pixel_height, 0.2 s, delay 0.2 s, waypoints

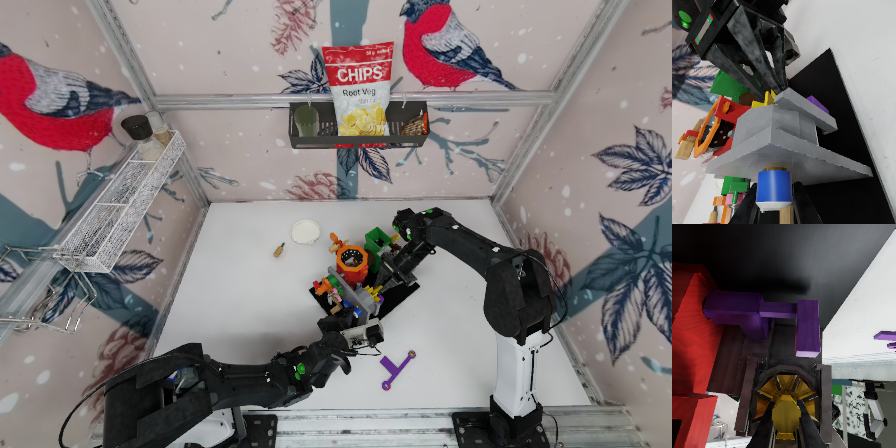R 112 691 357, -61 70 -36, 60 11 -80, 15. L 35 690 287, 45 33 83, 42 74 -52, 22. Camera 798, -1 76 65, 100 1 0

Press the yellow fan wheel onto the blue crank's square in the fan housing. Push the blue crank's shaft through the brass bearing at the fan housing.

R379288109499499500485 L352313109500500500478
